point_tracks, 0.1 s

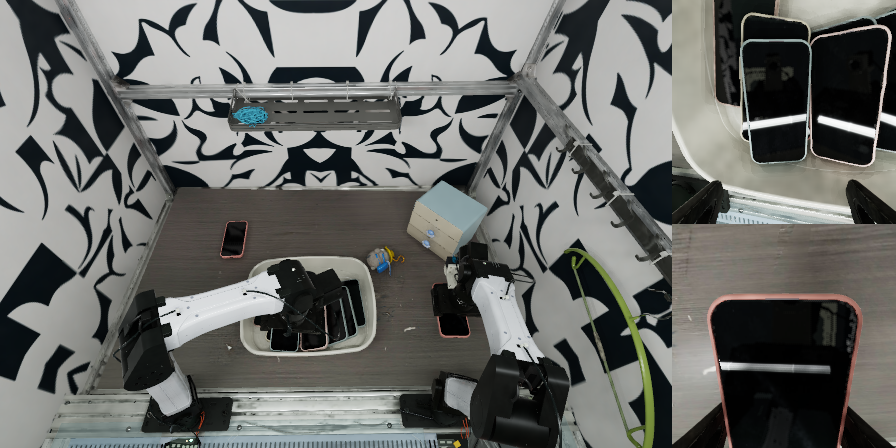R 300 224 832, 3 51 86, 100 1 -4, 74. L -111 241 774, -18 49 85, 98 12 15, 90. Camera 885, 0 -63 -78
0: (465.7, 295.1, 0.729)
1: (432.6, 309.1, 0.834)
2: (469.1, 310.0, 0.831)
10: (293.8, 310.1, 0.672)
11: (312.8, 324.7, 0.782)
12: (267.2, 321.5, 0.766)

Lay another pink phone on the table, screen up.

0: (477.3, 294.6, 0.737)
1: (446.2, 308.1, 0.843)
2: (476.4, 307.0, 0.841)
10: (291.3, 317.0, 0.680)
11: (307.4, 330.1, 0.792)
12: (262.0, 328.1, 0.768)
